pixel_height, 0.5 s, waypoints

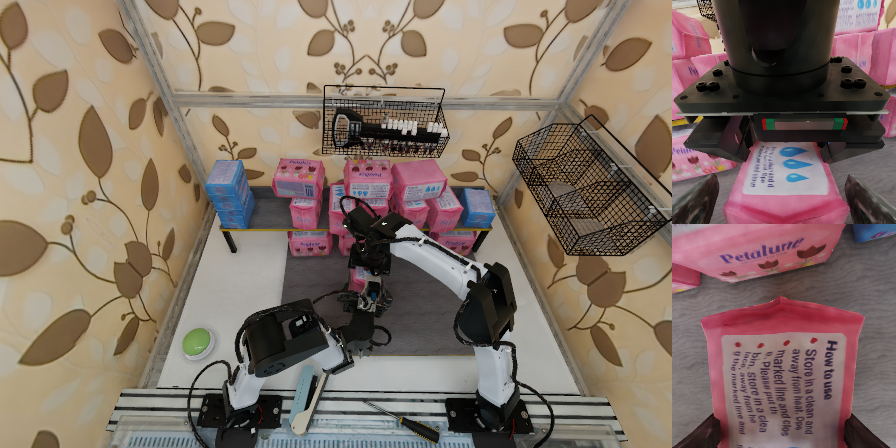R 89 752 468, -6 97 25, 98 11 -16, 66. L 82 737 415, 12 -3 99, 98 15 -12, 92. Camera 882, 0 77 64, 100 0 0

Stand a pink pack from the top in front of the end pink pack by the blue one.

R379262158504475503460 L354300137498502514501
